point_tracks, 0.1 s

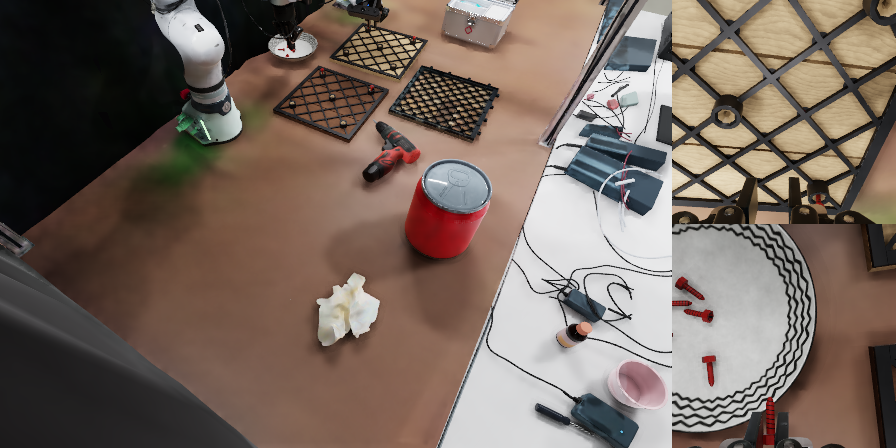R -173 -692 1391, 7 46 89, 81 49 -32, 11. L 146 -805 1448, 12 14 98, -94 -30 16, 21. Camera 859, 0 -56 -83
0: (285.0, 14.5, 1.285)
1: (288.0, 43.4, 1.396)
2: (294.2, 46.1, 1.386)
10: (371.5, 1.1, 1.330)
11: (367.4, 22.5, 1.451)
12: (377.2, 24.6, 1.444)

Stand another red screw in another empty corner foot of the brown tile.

0: (284.4, 18.6, 1.249)
1: (284.8, 51.2, 1.349)
2: (288.5, 53.3, 1.342)
10: (356.3, -2.3, 1.333)
11: (352.2, 23.2, 1.451)
12: (362.1, 25.5, 1.443)
